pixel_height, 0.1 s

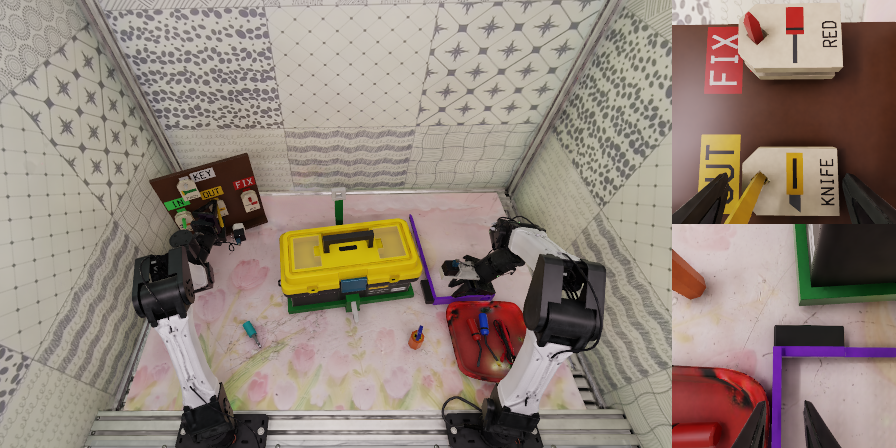R 307 830 428, -54 84 -6, -8 2 100, 28. L -383 776 668, 14 -1 99, -1 100 2, 84. Camera 895, -2 78 62, 100 2 0

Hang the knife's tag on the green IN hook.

R455289065500500500499 L217212117499500499501
